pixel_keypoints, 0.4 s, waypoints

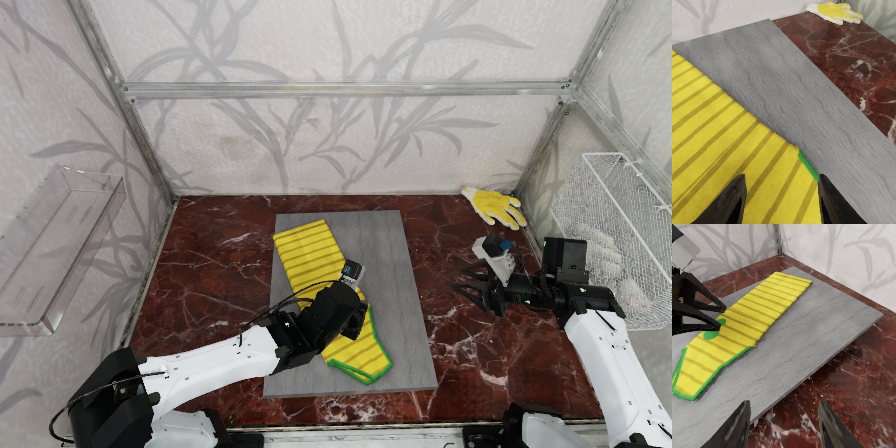R 258 113 761, -76 -6 65, 55 -58 59, 49. L 37 164 803, 42 -16 89, 88 33 -35, 50. Camera 897, 0 -65 -76

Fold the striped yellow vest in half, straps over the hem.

R696590501625597483634556490 L493684460540666450510635463
